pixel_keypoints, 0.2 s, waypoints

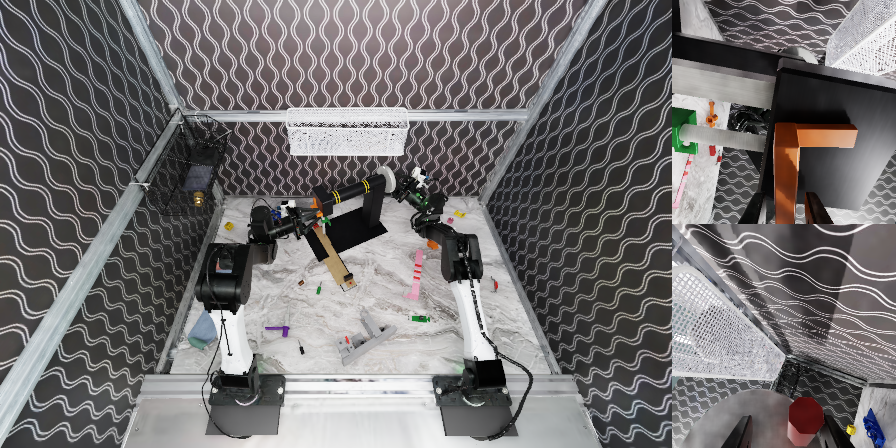R 206 -172 1033, -73 -67 9, -17 30 94, 41. L -65 -32 919, 89 -36 28, -9 -75 -66, 25. Camera 900, 0 -63 -78

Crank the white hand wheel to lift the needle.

R576461509554425518550434507 L446505499479476496481495504
